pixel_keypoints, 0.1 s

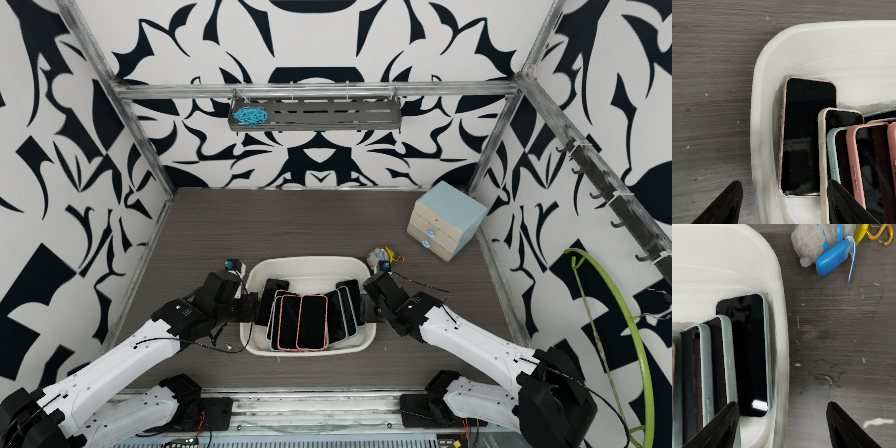R 107 215 848, -14 13 98, 99 4 14, 63. L -234 205 835, 17 8 98, 98 -3 -17, 63. Camera 885, 0 -63 -78

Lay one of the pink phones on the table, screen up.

R561610448527611453569613451 L388618442430612452388617446
